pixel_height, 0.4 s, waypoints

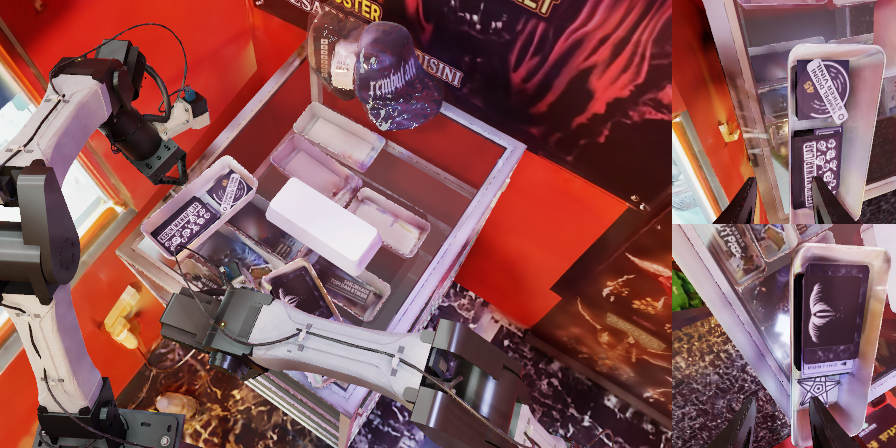R -85 857 201, 9 96 25, 86 -20 46, 39. L -263 856 474, 27 96 -1, 69 -20 -69, 40. Camera 938, 0 91 41, 100 0 0

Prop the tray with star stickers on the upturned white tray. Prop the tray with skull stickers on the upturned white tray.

R285340041499499497501 L185187041496498501501
